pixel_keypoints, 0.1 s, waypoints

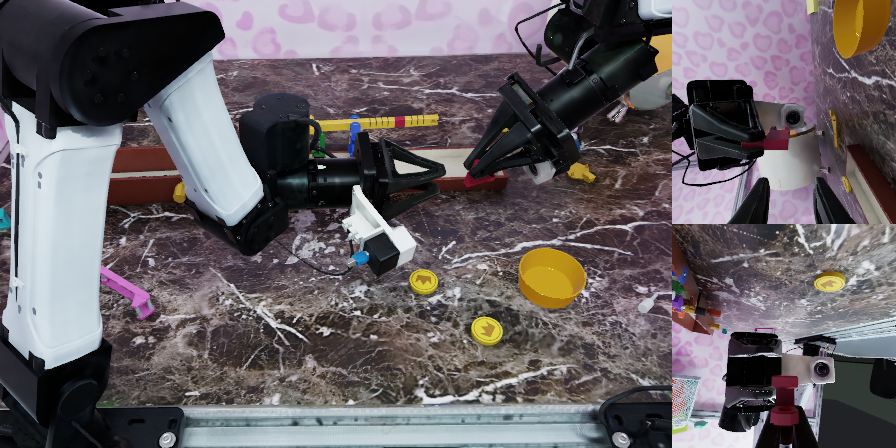R 158 -66 616, -77 57 27, 37 75 -54, 7. L 109 -51 641, 99 -4 12, -7 59 81, 30. Camera 540, -2 -70 -72

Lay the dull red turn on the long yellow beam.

R737307500637401497647421503 L471437494573453492580407484
